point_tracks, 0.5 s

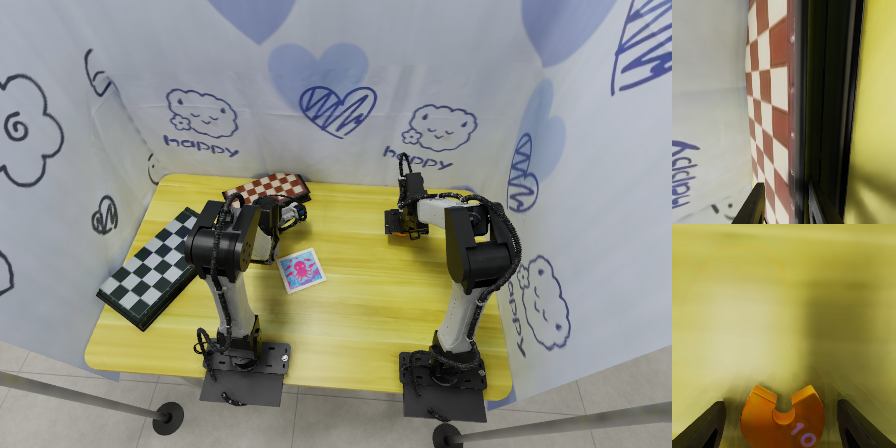R 197 8 1049, -2 19 98, 100 1 2, 75. L -210 -48 1038, -21 -48 85, 18 84 52, 29. Camera 889, 2 -55 -83
0: (411.1, 218.4, 0.931)
1: (385.9, 226.4, 1.048)
2: (417.7, 226.7, 1.050)
10: (266.9, 227.4, 0.936)
11: (267.4, 214.7, 1.051)
12: (262.7, 200.5, 1.026)

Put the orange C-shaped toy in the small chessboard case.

0: (411.0, 218.1, 0.932)
1: (389.4, 226.1, 1.049)
2: (414.1, 226.3, 1.051)
10: (267.0, 227.3, 0.936)
11: (266.4, 211.9, 1.046)
12: (263.6, 203.4, 1.031)
